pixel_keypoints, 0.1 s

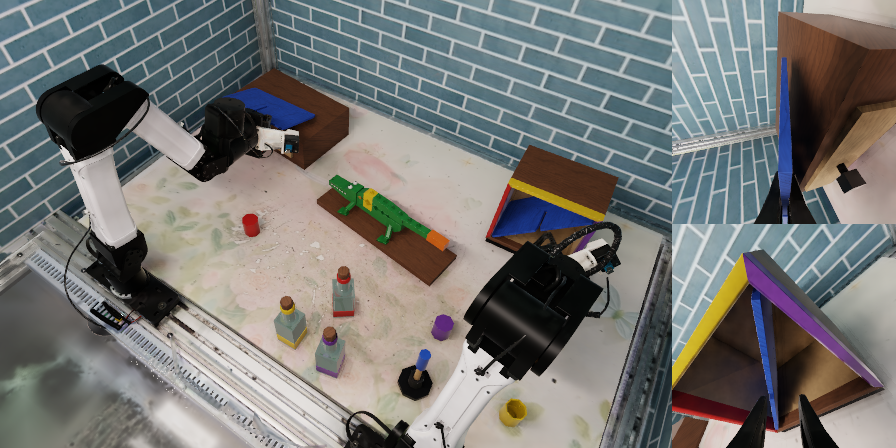R 398 36 868, 43 -59 68, 56 77 30, 26. L -157 -237 1064, 36 -52 77, -12 80 59, 5. Camera 817, 0 -62 -78

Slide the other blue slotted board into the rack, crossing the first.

R707592486710507481723538484 L405368493431342490432330494
